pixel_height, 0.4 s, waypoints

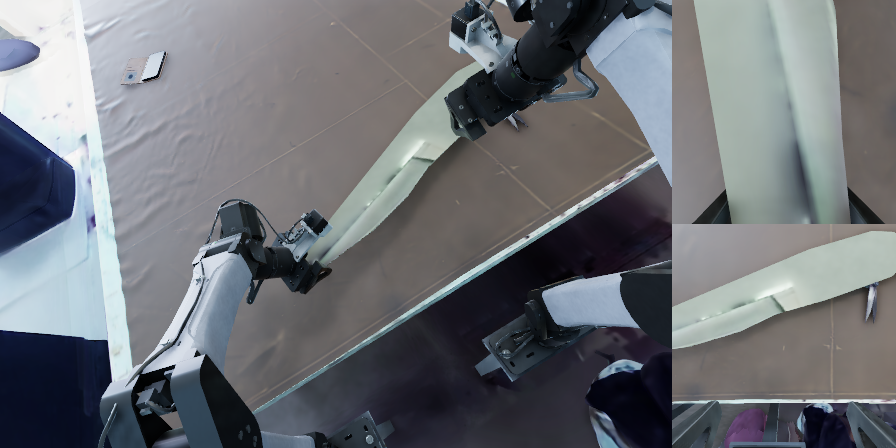R 124 393 376, -21 89 41, 88 -1 47, 92. L -200 614 257, 41 85 32, 63 -1 -77, 64. Camera 705, -22 85 47, 97 25 0

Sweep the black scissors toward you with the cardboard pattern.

R485110312 L347273092501499501460
